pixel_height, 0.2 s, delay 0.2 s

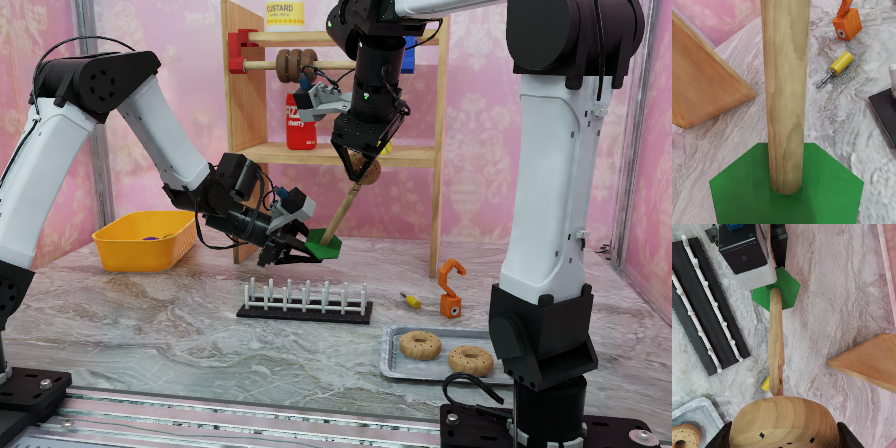R 39 121 822, -9 86 51, 45 -42 79, 55. L -33 293 937, 92 40 3, -20 51 -84, 20. Camera 358, 0 25 97, 100 0 0

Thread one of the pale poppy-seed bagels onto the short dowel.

R363172223497500498488 L317252065500500500488
